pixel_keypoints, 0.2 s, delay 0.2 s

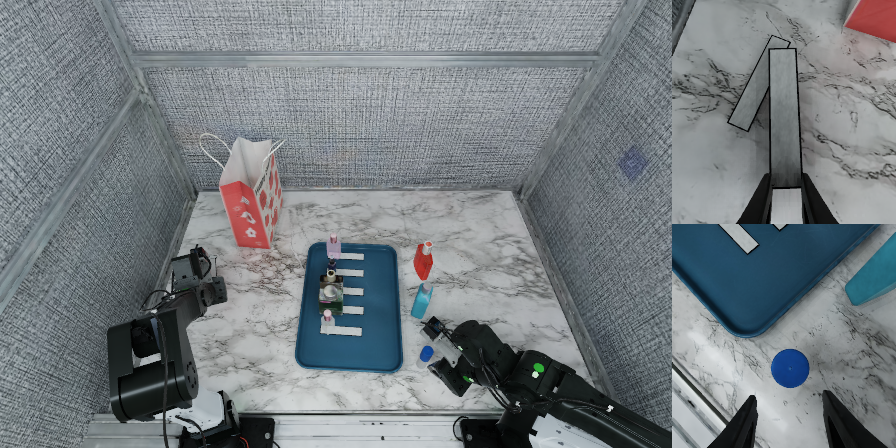R 229 305 783, -36 23 90, 72 -55 43, 47. L -337 178 954, -13 7 99, 97 -20 14, 22. Camera 896, -1 -63 -78

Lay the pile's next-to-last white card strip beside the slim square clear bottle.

R641715500592722498612686502 L367635460395625460383622471
